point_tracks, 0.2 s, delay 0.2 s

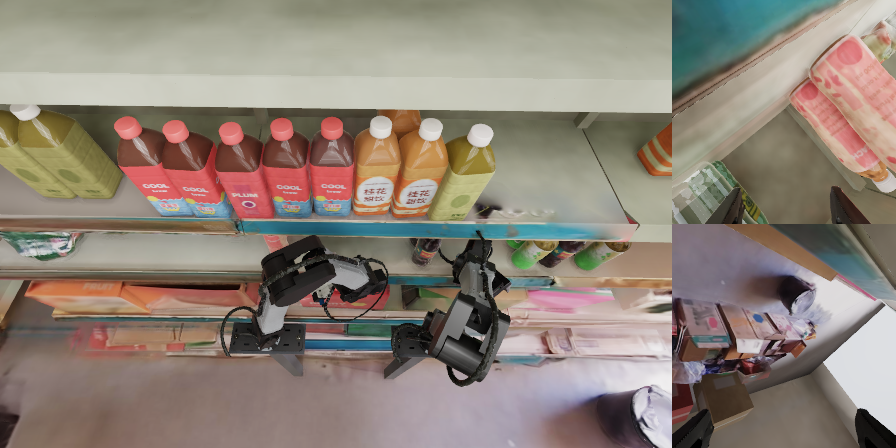R 446 218 927, 65 52 55, 70 -70 -16, 92. L -49 96 989, -52 -46 72, -75 -15 -64, 55. Camera 1297, 0 -51 -86
0: (474.8, 282.5, 0.862)
1: (477.2, 313.1, 0.937)
2: (507.7, 287.3, 0.918)
10: (340.8, 278.4, 0.903)
11: (309.8, 254.5, 0.964)
12: (329.2, 256.7, 1.013)

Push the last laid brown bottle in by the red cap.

done
